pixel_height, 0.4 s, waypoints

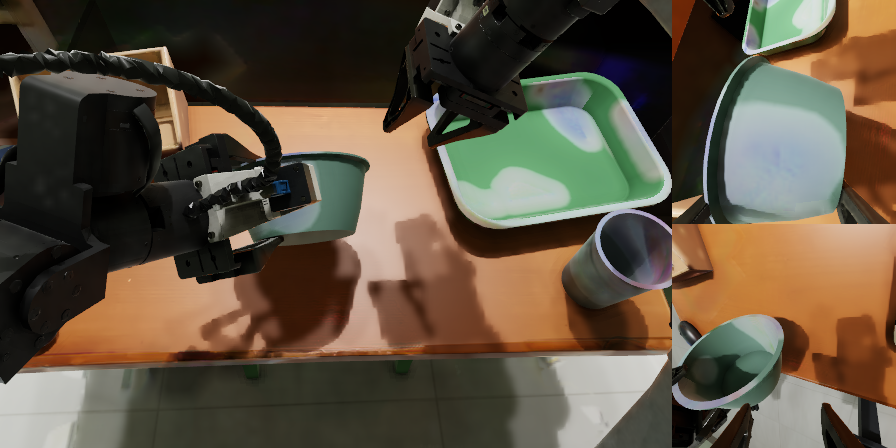R 86 363 291, -43 90 -4, 90 43 -1, 50. L -62 395 225, 55 65 52, 25 47 -85, 75. Camera 562, 2 89 46, 100 -3 0

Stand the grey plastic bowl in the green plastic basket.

R408111213493519499501 L272177181560513524489
